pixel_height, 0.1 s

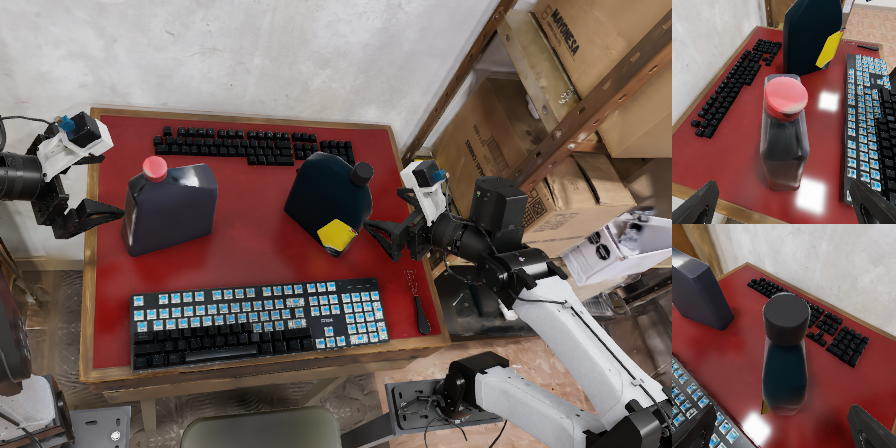R 286 664 441, -65 52 56, 65 0 76, 95. L -139 668 408, 76 52 38, 45 -1 -89, 95. Camera 1325, 25 83 50, 96 -29 0

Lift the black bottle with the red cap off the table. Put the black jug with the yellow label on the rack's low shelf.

R369202641499498500500 L127188640499500500500
